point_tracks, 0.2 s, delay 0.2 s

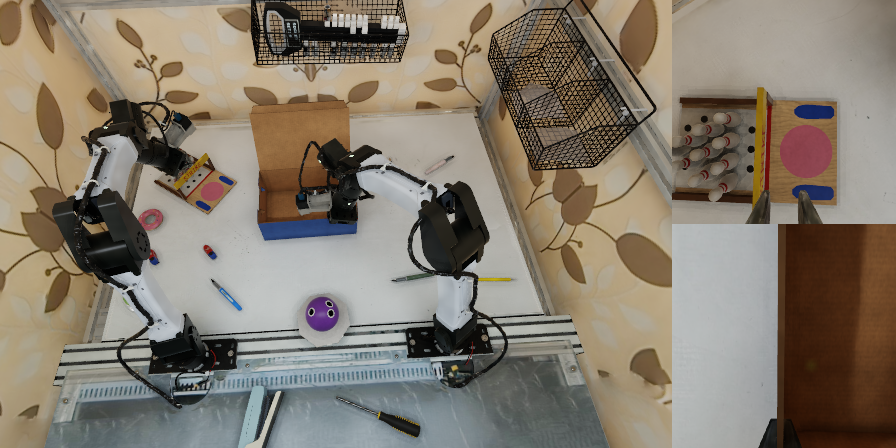R -7 -10 918, -27 49 83, -8 -87 49, 3. L -404 -166 940, 24 0 97, 86 46 -21, 18. Camera 889, -1 -48 -88
0: (346.9, 194.6, 0.819)
1: (333.7, 223.9, 0.913)
2: (333.0, 216.5, 0.924)
10: (152.3, 153.7, 0.824)
11: (191.2, 165.3, 0.936)
12: (180.6, 159.4, 0.945)

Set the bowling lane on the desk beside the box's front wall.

0: (341.0, 191.7, 0.819)
1: (326.7, 219.7, 0.913)
2: (326.3, 213.1, 0.923)
10: (151.1, 153.0, 0.855)
11: (190.6, 167.8, 0.964)
12: (179.7, 161.8, 0.976)
